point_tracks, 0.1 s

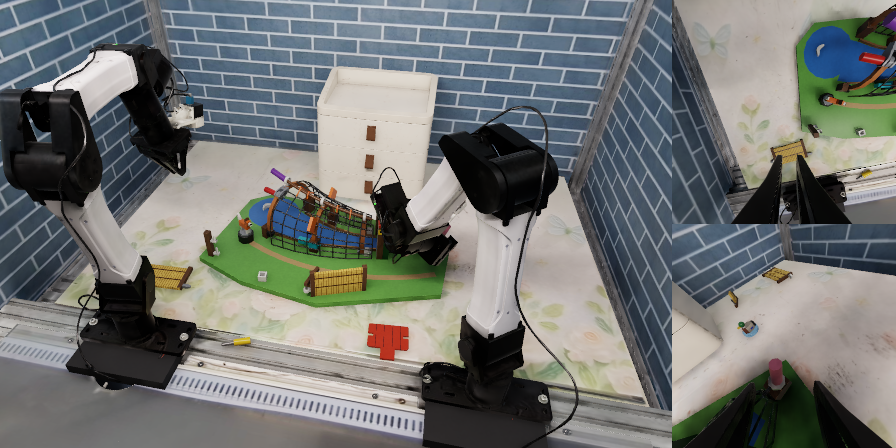R 228 27 1011, 60 0 80, 61 64 -46, 59. L -325 -114 950, 12 62 77, 89 27 -36, 15. Camera 704, 0 -79 -62
0: (414.9, 237.7, 0.915)
1: (427.9, 224.8, 1.029)
2: (454.0, 248.6, 0.993)
10: (152.1, 121.5, 0.857)
11: (183.8, 170.2, 0.944)
12: (170.4, 166.2, 0.956)

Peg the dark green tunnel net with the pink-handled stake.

0: (410.6, 235.6, 0.896)
1: (418.1, 218.3, 1.019)
2: (455.8, 252.1, 0.967)
10: (152.1, 121.4, 0.857)
11: (183.7, 170.1, 0.944)
12: (170.5, 166.1, 0.956)
